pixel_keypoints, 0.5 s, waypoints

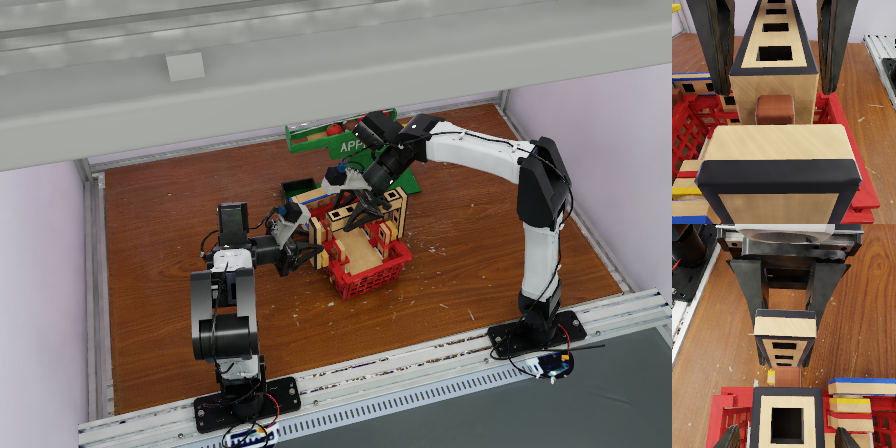R 15 -14 1304, -64 70 32, -44 -67 60, 52. L -44 39 1315, 88 -11 47, 42 67 -62, 31. Camera 1164, 1 -67 -74

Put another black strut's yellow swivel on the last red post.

R546426500509495512505486488 L424540500481534508477524493
